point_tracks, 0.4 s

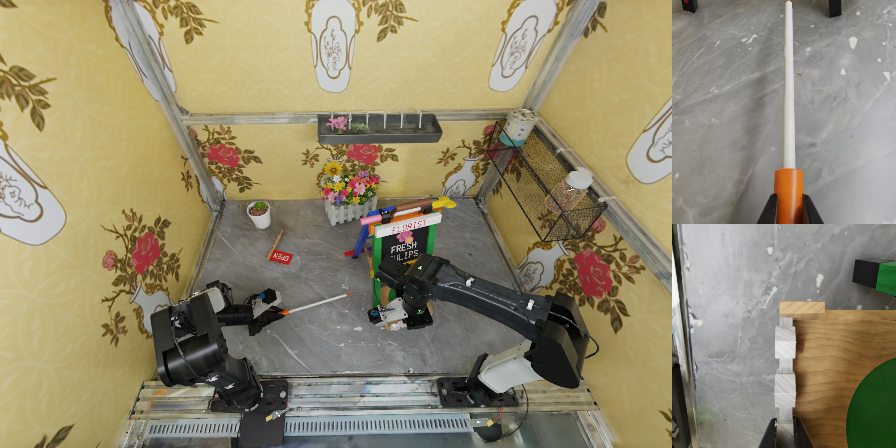R 203 262 768, 9 64 76, -18 -74 65, 10. L -172 274 850, 80 16 57, 31 72 -63, 16. Camera 889, -1 -65 -76
0: (415.0, 300.2, 0.677)
1: (411.5, 324.5, 0.758)
2: (407.7, 314.1, 0.778)
10: (240.0, 314.9, 0.781)
11: (280.5, 319.3, 0.839)
12: (278.4, 308.5, 0.861)

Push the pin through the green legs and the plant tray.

0: (415.7, 300.2, 0.676)
1: (411.2, 323.0, 0.760)
2: (408.6, 316.1, 0.773)
10: (240.0, 314.8, 0.781)
11: (280.0, 316.8, 0.844)
12: (278.9, 310.8, 0.856)
